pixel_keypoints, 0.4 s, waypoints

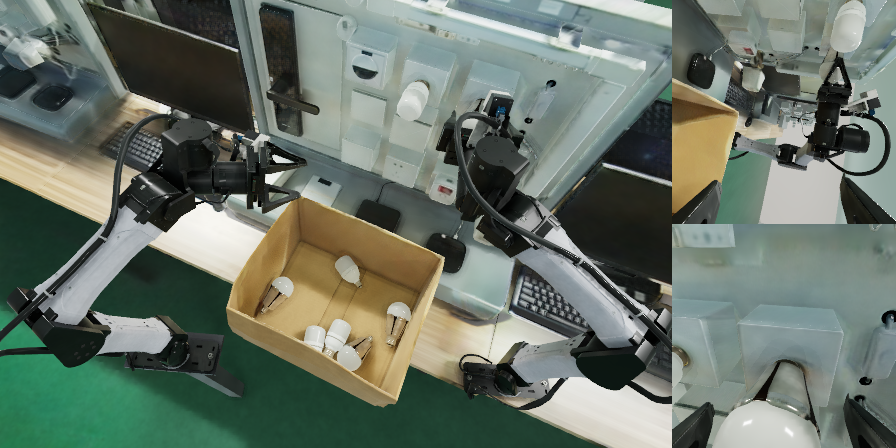R 260 -187 690, 24 -82 52, 97 21 -12, 86. L -72 -81 688, 96 -3 27, 20 -61 -77, 77. Camera 982, 1 -51 -86

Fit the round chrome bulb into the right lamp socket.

R638438482607355484671369485 L392432498464403495458461502
